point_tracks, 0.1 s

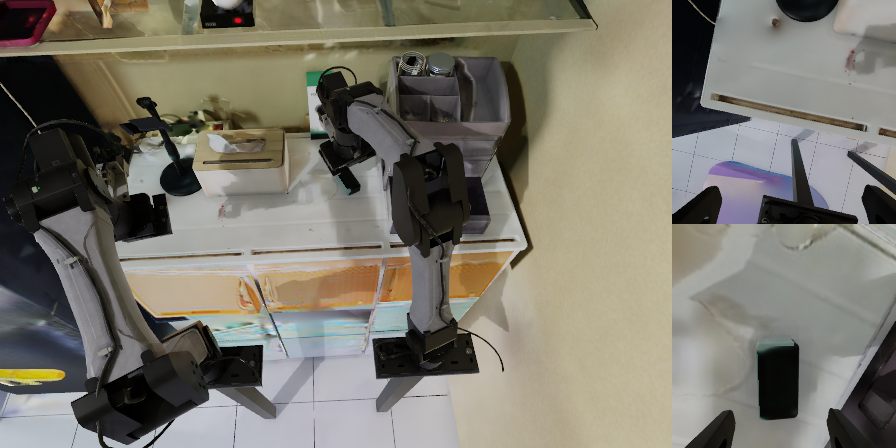R 25 -139 908, 1 28 96, 88 -46 13, 62. L -342 7 671, -11 15 98, 96 -23 14, 92. Camera 779, 0 -52 -85
0: (347.8, 139.3, 0.793)
1: (331.2, 172.1, 0.903)
2: (361.9, 156.7, 0.913)
10: (105.4, 216.3, 0.553)
11: (171.3, 220.5, 0.679)
12: (104.4, 235.2, 0.663)

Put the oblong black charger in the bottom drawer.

0: (348.9, 147.0, 0.814)
1: (334.3, 180.8, 0.922)
2: (364.4, 165.7, 0.932)
10: (105.4, 216.3, 0.553)
11: (171.4, 220.4, 0.679)
12: (104.3, 235.2, 0.663)
